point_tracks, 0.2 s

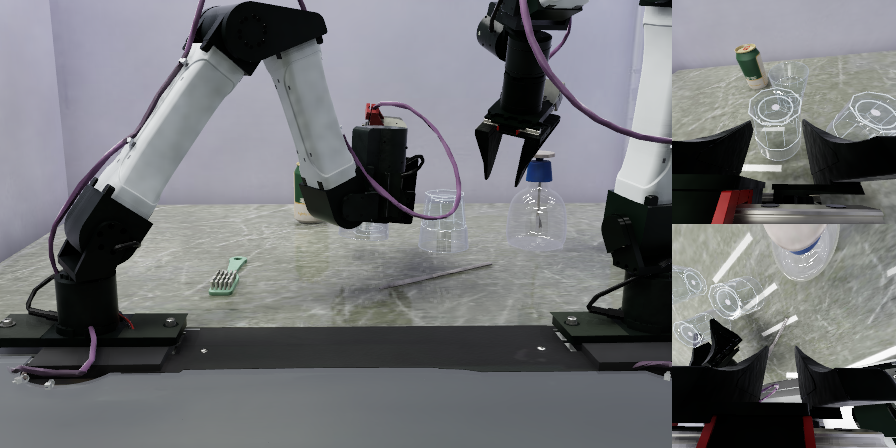R 247 -76 1008, 3 82 57, 84 28 -45, 41. L 50 -34 1110, -6 -21 98, 99 8 8, 74. Camera 303, 0 -97 -23
0: (514.4, 96.0, 0.940)
1: (484.7, 166.8, 1.022)
2: (524.7, 177.3, 0.994)
10: (375.4, 217.7, 0.993)
11: (395.7, 205.5, 1.114)
12: (338.0, 200.6, 1.107)

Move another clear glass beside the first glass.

0: (516.5, 84.0, 0.932)
1: (482.6, 153.8, 1.017)
2: (523.4, 165.7, 0.992)
10: (382.6, 205.2, 0.992)
11: (397.6, 188.9, 1.109)
12: (351.9, 189.2, 1.106)
